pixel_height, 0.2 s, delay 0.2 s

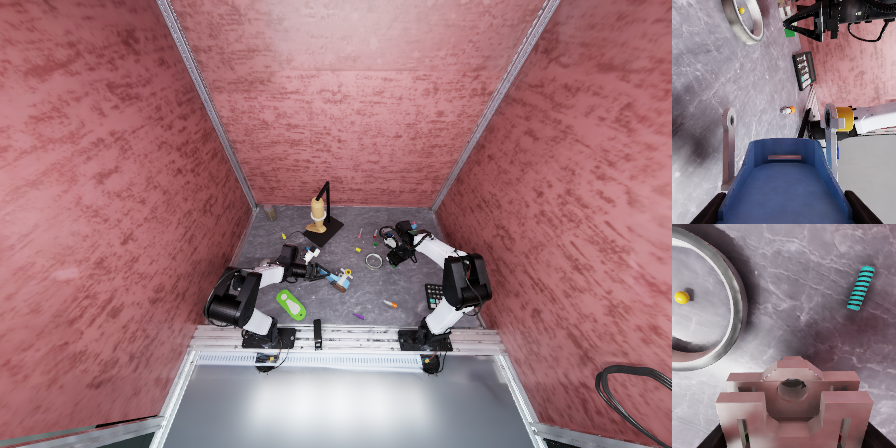R 303 811 458, -4 98 17, 86 -5 50, 63. L -36 764 355, 96 28 -3, 26 -93 -27, 68. Camera 873, 1 77 64, 100 -1 0

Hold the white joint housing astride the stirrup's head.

R390254103510455494459 L326275109500500500459
